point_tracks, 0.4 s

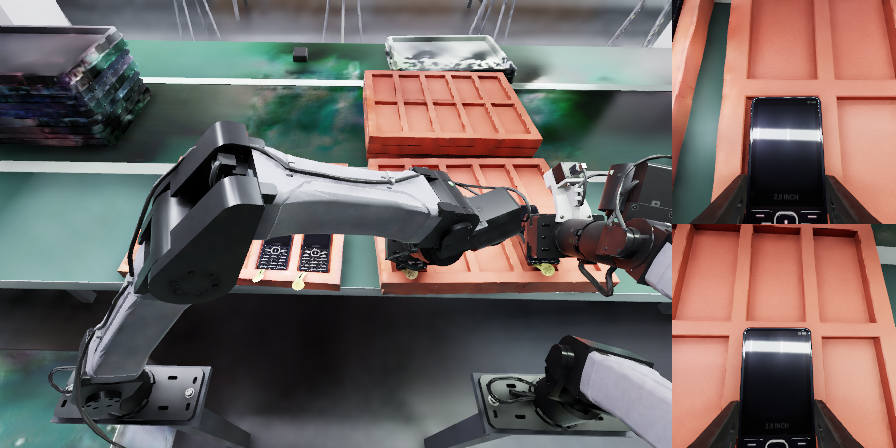R 360 13 582, 1 -8 100, 100 -2 -1, 55. L 131 26 589, 0 1 100, 100 -1 0, 55. Camera 544, 0 -62 -78
0: (586.8, 239.5, 0.462)
1: (515.1, 231.6, 0.582)
2: (556.8, 230.7, 0.582)
10: (426.4, 240.8, 0.469)
11: (428.7, 238.0, 0.589)
12: (387.7, 238.4, 0.589)

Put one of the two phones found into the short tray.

0: (600.4, 216.2, 0.416)
1: (532.4, 206.0, 0.535)
2: (553.4, 205.8, 0.534)
10: (399.6, 207.7, 0.411)
11: (400.2, 210.1, 0.530)
12: (379.8, 211.1, 0.532)
